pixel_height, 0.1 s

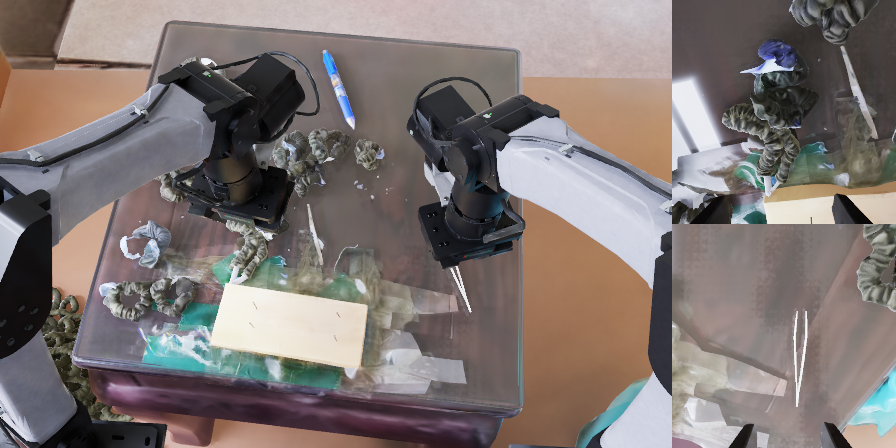R 149 764 329, 1 100 -4, 96 0 27, 39. L -109 758 376, 3 100 1, 96 -3 -27, 63. Camera 843, 0 90 44, 100 0 0

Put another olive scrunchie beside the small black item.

R468256079503499501501 L252218082497494505501
